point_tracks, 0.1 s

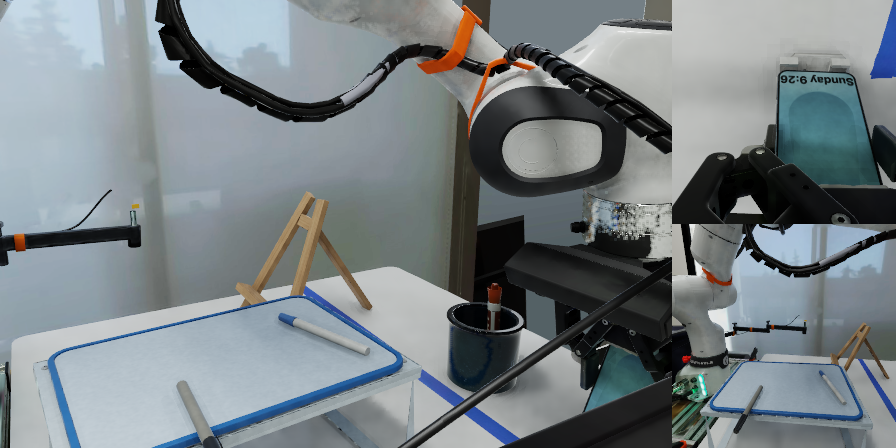R 280 170 531, 13 93 35, -54 -23 81, 70. Camera 404, 0 -97 -25
0: (631.9, 289.8, 0.490)
1: (672.8, 423.7, 0.495)
2: (582.0, 378.2, 0.568)

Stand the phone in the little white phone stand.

0: (634.6, 298.5, 0.491)
1: (653.4, 423.8, 0.507)
2: (601.5, 398.4, 0.549)
